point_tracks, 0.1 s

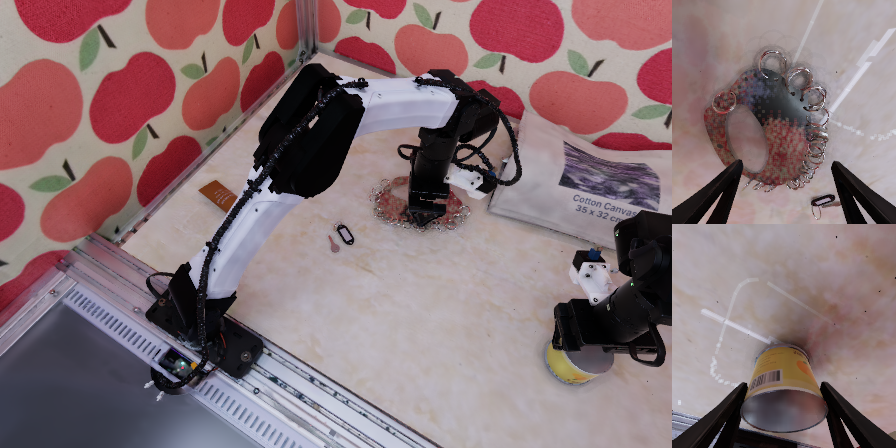R 372 179 646, 1 56 83, 100 3 -3, 74. L 163 -44 819, -1 56 83, -12 82 -56, 91. Camera 696, -1 -56 -83
0: (628.0, 312.2, 0.547)
1: (552.1, 342.4, 0.648)
2: (615.3, 344.5, 0.645)
10: (434.1, 157.6, 0.719)
11: (421.5, 225.2, 0.787)
12: (422.1, 178.9, 0.850)

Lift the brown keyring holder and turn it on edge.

0: (627.4, 313.4, 0.548)
1: (565.1, 344.8, 0.647)
2: (601.1, 346.2, 0.646)
10: (432.1, 164.2, 0.731)
11: (421.0, 231.2, 0.796)
12: (420.9, 185.5, 0.861)
